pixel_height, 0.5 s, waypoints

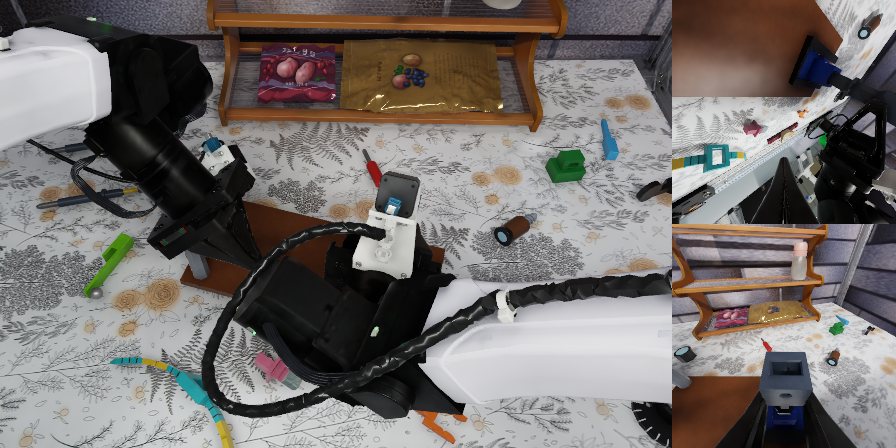R 66 451 321, 27 27 92, 96 0 -28, 34. L -79 463 293, 60 74 -30, 80 -58 14, 0. Camera 590, 1 81 59, 100 -1 0

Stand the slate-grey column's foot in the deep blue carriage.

R395233138497499500466 L253259128500500500500
